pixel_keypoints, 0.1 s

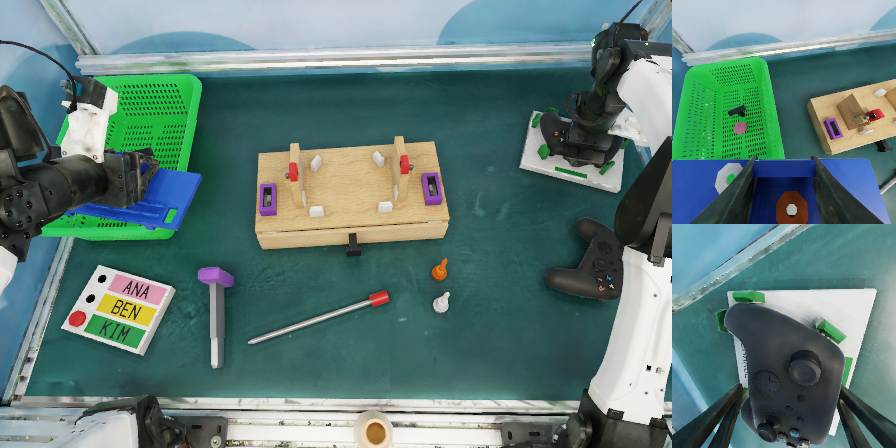R 470 -159 803, 26 26 93, -30 94 -18, 90. L -283 -85 583, 19 -33 93, 98 16 -14, 52. Camera 708, -5 -47 -88

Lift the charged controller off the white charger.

R762331504747339504736419503 L232440500320413500278404499
